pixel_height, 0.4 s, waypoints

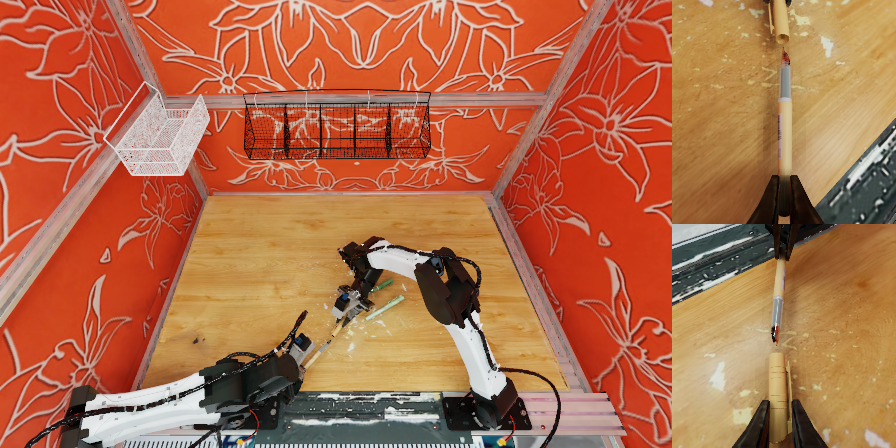R 10 847 351, -49 62 -61, -79 -2 62, 16. L -97 840 219, 46 79 39, 74 -11 -66, 9. Camera 877, -1 77 64, 100 1 0

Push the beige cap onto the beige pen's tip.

R343322029499500499484 L302370040501500498491
